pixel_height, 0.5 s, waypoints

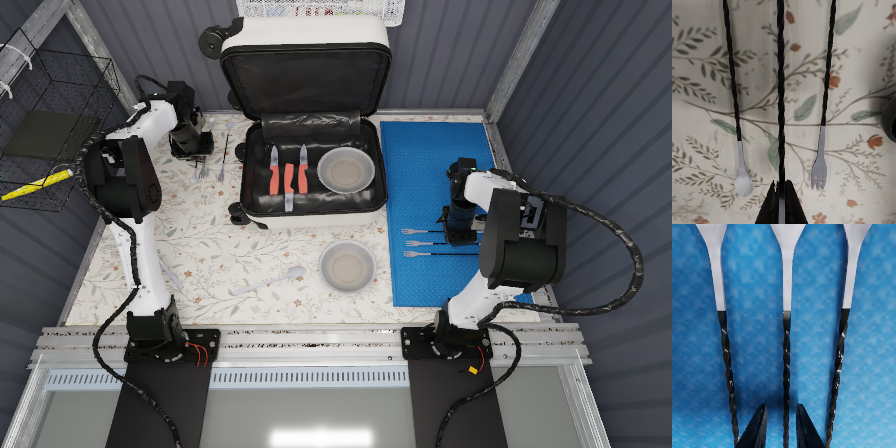R 315 804 438, 17 98 0, -1 0 -100, 21. L -368 767 674, -1 97 25, 100 -1 7, 6. Camera 827, 1 86 52, 100 -1 0

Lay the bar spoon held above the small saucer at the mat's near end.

R452230080504494507501 L202166150492521493494
